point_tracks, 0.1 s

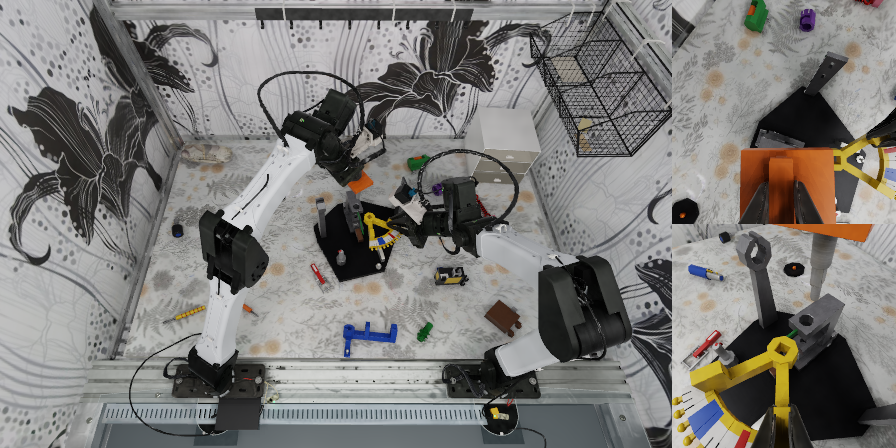R 140 -3 893, -77 -3 64, 44 -74 50, 10. L 42 -119 859, 43 21 88, 55 71 -44, 15. Camera 903, -1 -52 -86
0: (439.8, 224.2, 0.815)
1: (391.0, 227.5, 0.885)
2: (395.5, 218.4, 0.900)
10: (331.7, 154.4, 0.754)
11: (358.4, 178.4, 0.852)
12: (349.7, 168.6, 0.867)

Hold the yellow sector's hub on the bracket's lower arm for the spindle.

0: (441.4, 226.5, 0.826)
1: (393.5, 226.4, 0.897)
2: (396.4, 220.1, 0.906)
10: (331.1, 155.0, 0.753)
11: (355.6, 177.3, 0.855)
12: (350.7, 171.8, 0.863)
